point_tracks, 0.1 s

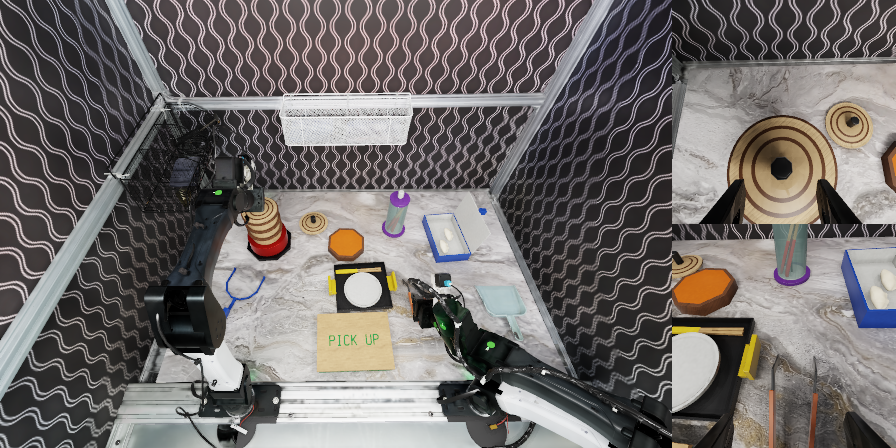R 248 197 824, -16 -37 92, 99 -7 14, 67. L -239 -73 864, 2 -11 99, 100 0 -2, 46. Camera 879, -1 -62 -78
0: (447.8, 325.2, 0.714)
1: (411.0, 297.3, 0.818)
2: (440.8, 294.1, 0.830)
10: (239.3, 200.1, 0.745)
11: (264.6, 198.8, 0.864)
12: (242.0, 198.9, 0.865)

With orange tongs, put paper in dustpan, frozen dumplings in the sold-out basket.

0: (444.5, 327.9, 0.715)
1: (411.7, 298.5, 0.824)
2: (442.8, 297.2, 0.828)
10: (239.3, 200.1, 0.745)
11: (264.4, 198.9, 0.864)
12: (242.2, 199.0, 0.865)
